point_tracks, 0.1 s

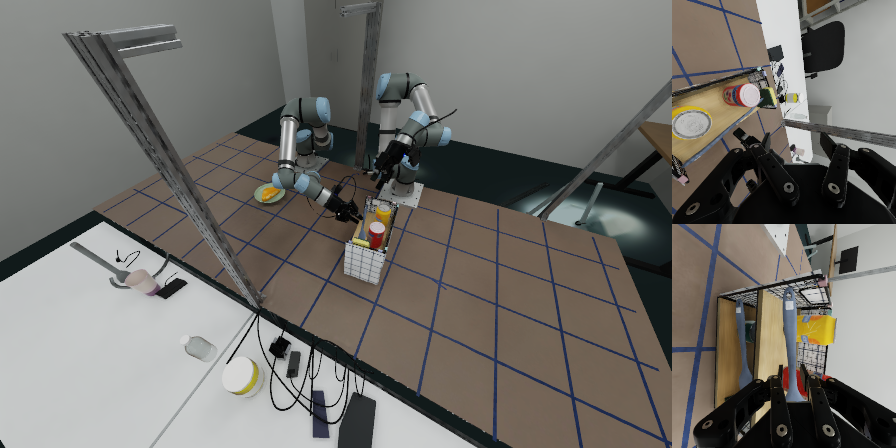R 103 -21 1015, 83 52 22, 50 -51 -70, 30. L 151 -151 845, -52 85 0, -40 -25 -88, 80. Camera 955, 1 -67 -74
0: (336.7, 205.5, 0.989)
1: (355.2, 222.3, 1.033)
2: (361.5, 216.6, 0.997)
10: (391.7, 157.8, 0.845)
11: (372.0, 179.0, 0.801)
12: (378.4, 189.6, 0.889)

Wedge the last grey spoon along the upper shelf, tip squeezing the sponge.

0: (332.2, 202.0, 0.982)
1: (351.1, 219.1, 1.025)
2: (357.2, 213.2, 0.990)
10: (391.8, 157.9, 0.845)
11: (372.0, 179.0, 0.801)
12: (378.4, 189.6, 0.889)
